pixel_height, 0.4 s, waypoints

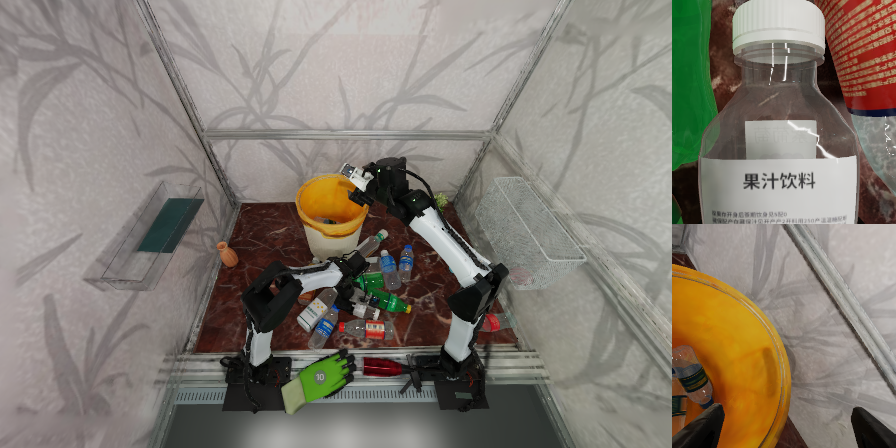R 76 502 599, -44 36 82, 52 -65 56, 83. L 72 865 321, 31 94 -15, -40 -2 -92, 50. Camera 888, 1 77 64, 100 -1 0

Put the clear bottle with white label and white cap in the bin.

R385198342463527522501 L352291123508496498496
